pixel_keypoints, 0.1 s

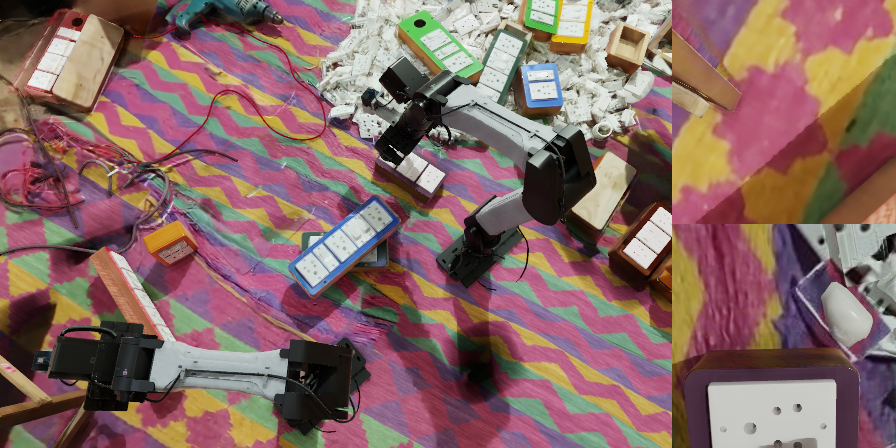R 135 -181 1076, -17 16 97, 61 -76 23, 94. L -395 246 855, -54 25 80, 5 -94 33, 93. Camera 1073, 0 -31 -95

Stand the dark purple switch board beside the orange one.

R580347500546405501578345500 L286706495278653494262758495
